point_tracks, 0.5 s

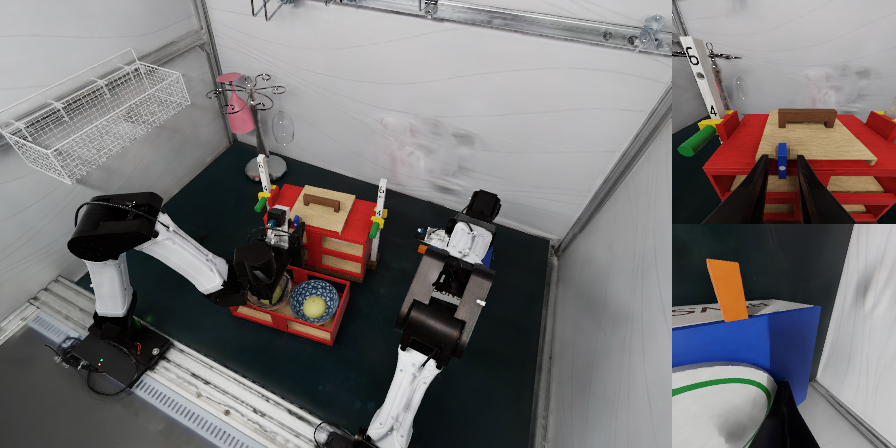R 315 63 916, 23 18 96, 31 -94 11, 0. L -96 3 864, 31 -70 65, 95 22 -22, 30. Camera 817, 0 -68 -73
0: (466.9, 242.8, 0.802)
1: (460.5, 253.1, 0.915)
2: (462.8, 245.5, 0.918)
10: (274.1, 264.3, 0.786)
11: (305.4, 227.7, 0.858)
12: (285.7, 222.9, 0.869)

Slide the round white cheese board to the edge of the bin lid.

0: (465.2, 246.0, 0.797)
1: (458.1, 257.6, 0.910)
2: (460.3, 249.9, 0.913)
10: (274.1, 264.3, 0.786)
11: (305.4, 227.7, 0.858)
12: (285.6, 222.9, 0.869)
